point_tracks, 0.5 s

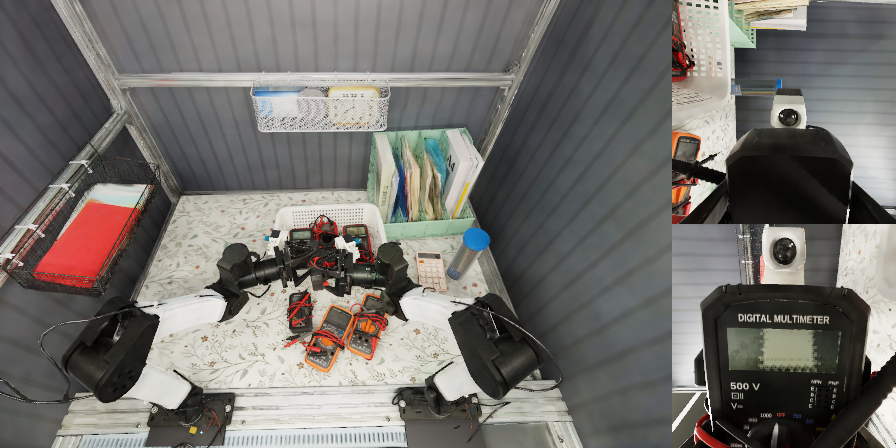R -48 119 740, -100 -5 6, 1 65 76, 67. L -61 89 766, 95 -23 22, 1 -66 -75, 67. Camera 873, 0 -63 -78
0: (365.3, 274.9, 0.733)
1: (315.4, 262.6, 0.707)
2: (317.7, 281.0, 0.773)
10: (265.4, 271.3, 0.741)
11: (311.4, 248.8, 0.734)
12: (313.1, 268.1, 0.799)

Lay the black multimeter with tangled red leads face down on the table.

0: (369.8, 275.7, 0.731)
1: (319.7, 261.0, 0.698)
2: (322.0, 283.6, 0.779)
10: (261.7, 271.8, 0.740)
11: (308.2, 254.2, 0.749)
12: (309.2, 264.6, 0.784)
